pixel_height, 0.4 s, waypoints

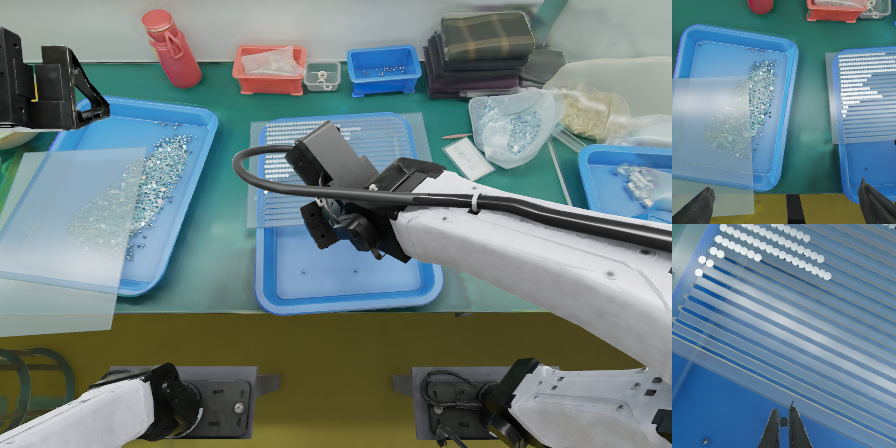R -14 482 230, -23 88 41, 87 -1 50, 5. L -274 240 226, 0 87 49, 100 -1 1, 92. Camera 552, 0 91 40, 100 0 0

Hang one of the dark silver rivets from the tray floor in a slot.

R324201093515456512496 L047108312
